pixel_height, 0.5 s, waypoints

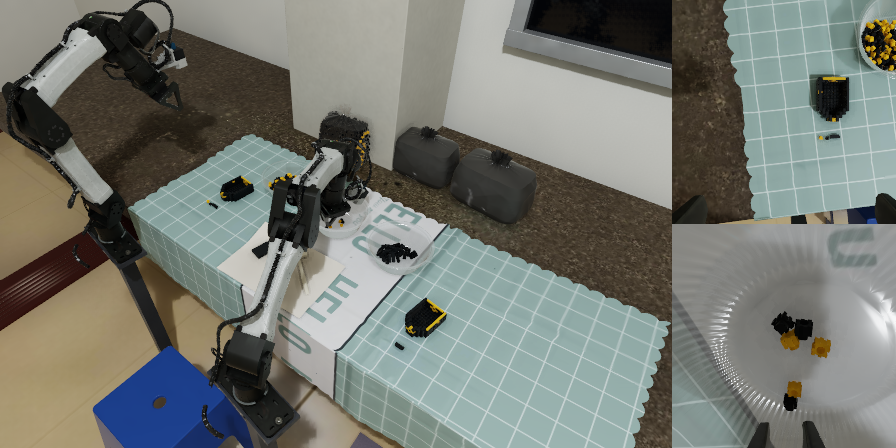R -25 885 953, -14 99 10, 52 16 -84, 18. L -443 611 1126, 33 89 31, 71 -2 -70, 94. Camera 921, 0 69 73, 100 0 0

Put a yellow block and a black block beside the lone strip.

R327229005494504502501 L169100310
